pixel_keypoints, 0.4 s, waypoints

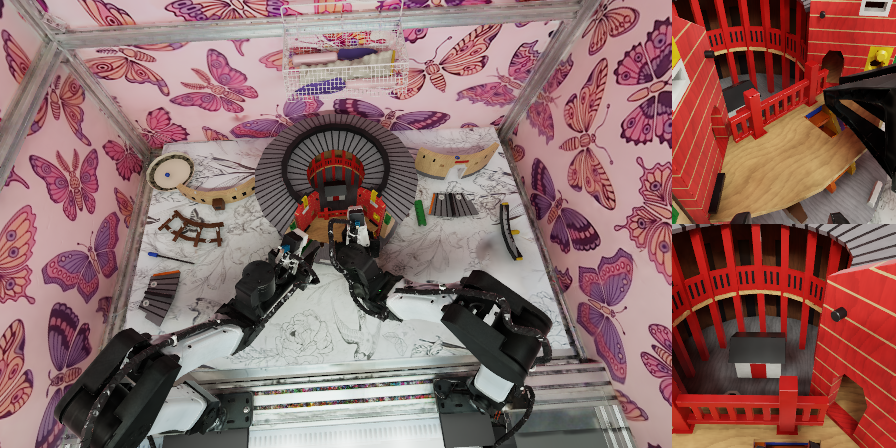R 42 -2 828, -8 -73 67, 99 -10 1, 17. L -61 52 787, 55 -60 59, 83 51 -25, 33. Camera 869, -1 -44 -90

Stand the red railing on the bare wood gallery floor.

R524565478512505480524504480 L441587500484543499464524501
